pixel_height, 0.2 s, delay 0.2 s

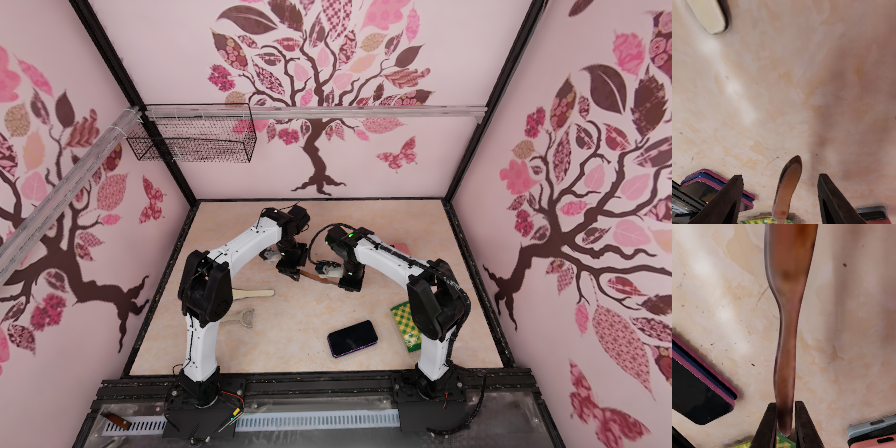R 54 804 403, 1 100 0, 25 0 97, 11. L -119 794 452, 17 98 -9, 28 4 96, 52. Camera 893, 0 77 64, 100 0 0

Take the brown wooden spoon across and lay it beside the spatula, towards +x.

R352286089500500500489 L302271089503505498501
